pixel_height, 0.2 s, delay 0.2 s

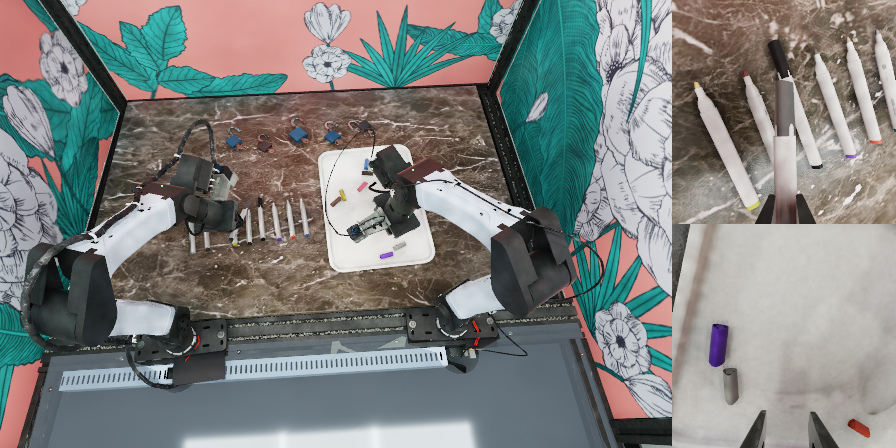R 109 812 425, -12 98 15, -46 -19 87, 26. L -253 815 436, 33 90 27, 94 -30 -16, 11. Camera 888, -2 88 47, 100 2 0

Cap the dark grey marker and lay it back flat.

R402240050481504485501 L218222052515468528489
